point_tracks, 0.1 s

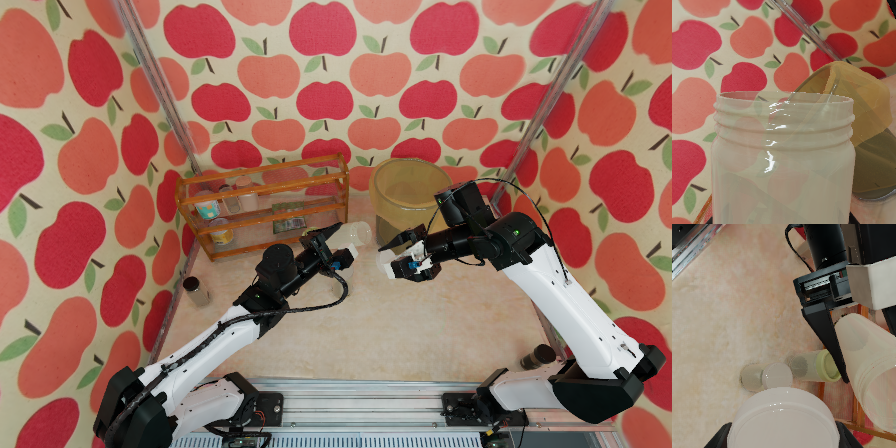R 114 78 629, -75 31 58, -37 -93 3, 54. L 17 29 692, 72 -55 42, 47 84 29, 54. Camera 883, 0 -65 -76
0: (444.5, 245.4, 0.559)
1: (396.3, 276.9, 0.628)
2: (383.4, 244.5, 0.630)
10: (303.7, 267.8, 0.641)
11: (350.4, 249.2, 0.703)
12: (335.7, 223.0, 0.682)

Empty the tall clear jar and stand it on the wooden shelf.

0: (458.4, 250.7, 0.532)
1: (404.7, 280.1, 0.599)
2: (393.5, 253.3, 0.599)
10: (307.1, 253.8, 0.664)
11: (348.2, 239.4, 0.737)
12: (341.6, 219.1, 0.718)
